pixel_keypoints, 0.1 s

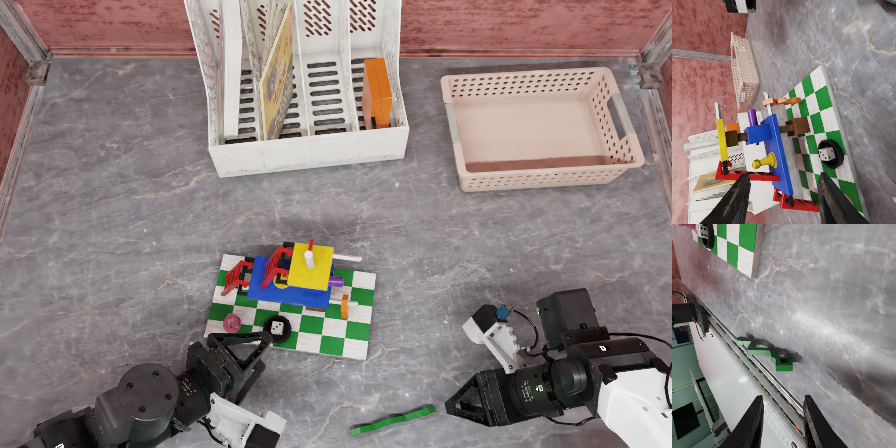R 169 243 758, -70 37 61, 69 14 71, 30. L -99 166 720, 69 -32 65, -25 74 63, 51. Camera 847, -1 -42 -91

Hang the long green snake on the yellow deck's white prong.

R704744503613771505631766501 L342768500419719502428666498
